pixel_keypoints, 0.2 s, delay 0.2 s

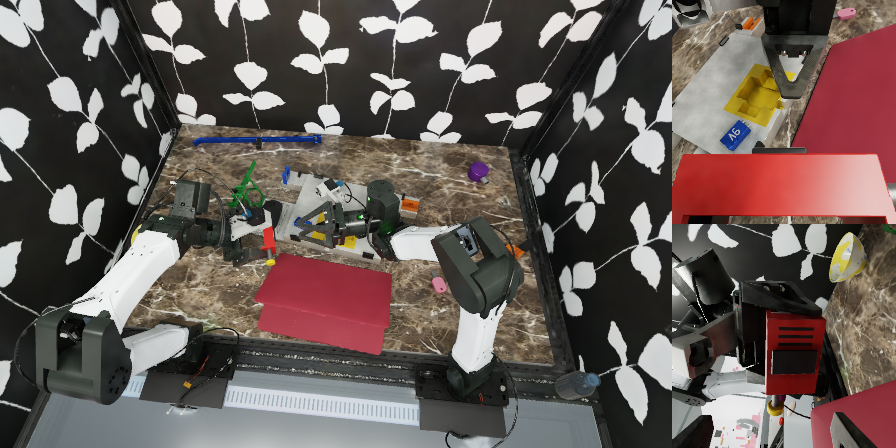R -71 13 832, -99 13 -8, -2 39 92, 72. L -162 31 852, 77 10 64, 19 91 -37, 78. Camera 909, 2 -54 -84

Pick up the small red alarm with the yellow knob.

R521498500467495496469520503 L377513486432538489430502471
